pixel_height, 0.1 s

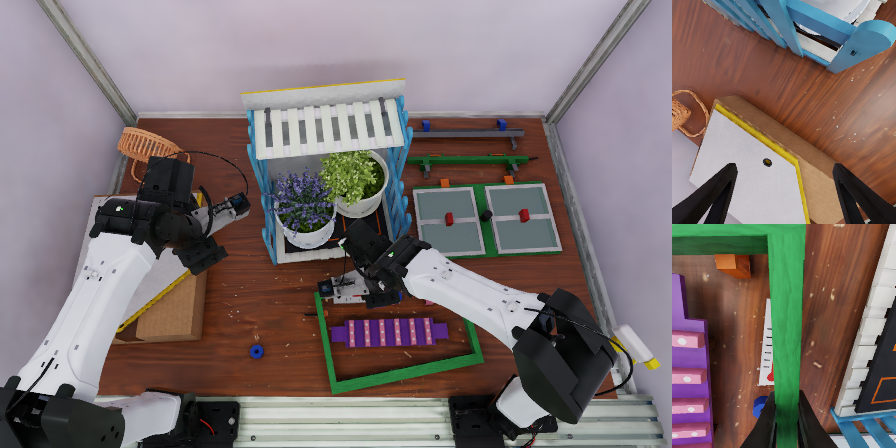R 64 818 240, -13 98 14, -19 -16 97, 16. L -252 698 301, 4 95 32, 52 26 -81, 83. Camera 875, -1 91 42, 100 1 0

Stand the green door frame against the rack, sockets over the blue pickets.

R373281106500500499484 L206237178500500500501
